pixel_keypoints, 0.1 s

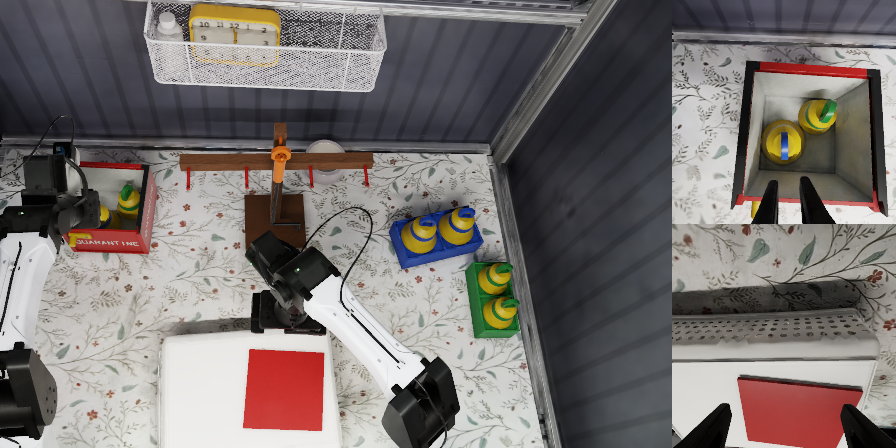R -93 182 1078, -21 46 86, 98 7 20, 80. L -471 -36 1116, -13 -16 98, 99 -3 13, 17. Camera 1205, 12 -42 -90

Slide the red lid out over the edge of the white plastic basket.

R459624499425660502483665493 L227484500256470500239471500
